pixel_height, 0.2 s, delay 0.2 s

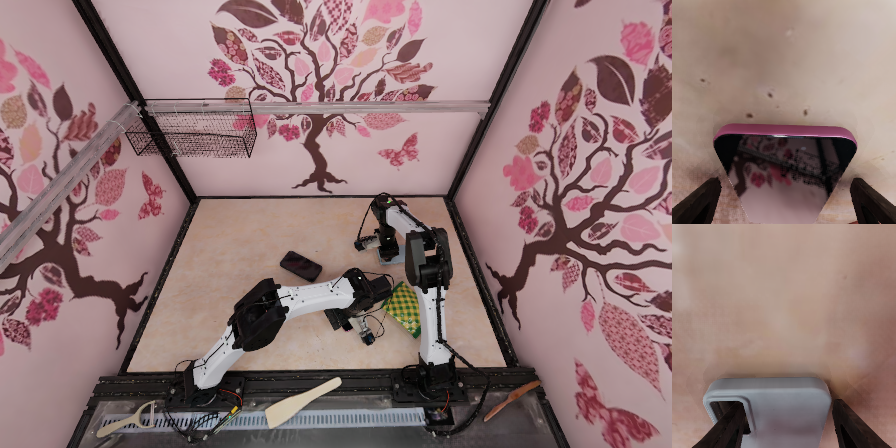R 189 862 577, 10 100 3, -13 -2 99, 60. L 35 859 343, -11 97 21, -85 2 -52, 92. Camera 877, 0 77 64, 100 0 0

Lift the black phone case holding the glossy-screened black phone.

R384244080504512521499 L345304067499478495501
